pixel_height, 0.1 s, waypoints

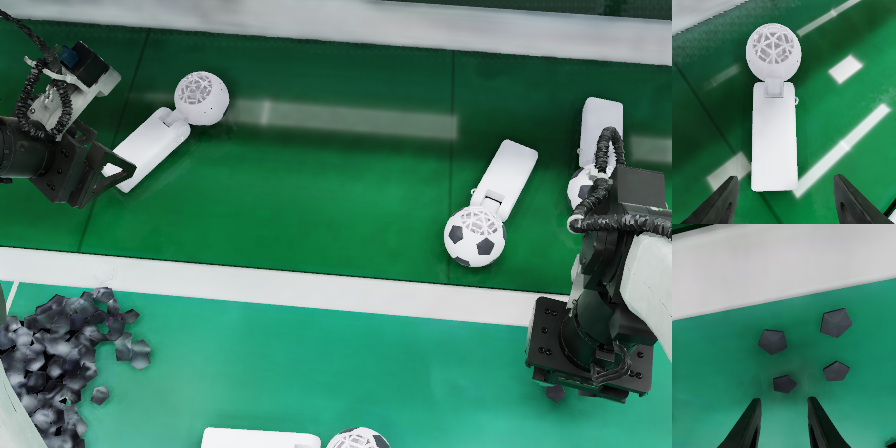R 218 678 239, -1 100 -2, 96 0 -27, 33. L -251 646 483, 51 71 48, 72 -4 -69, 67. Camera 709, 0 85 52, 100 0 0

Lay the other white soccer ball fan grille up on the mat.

R564380031500500500501 L102148062501497503501
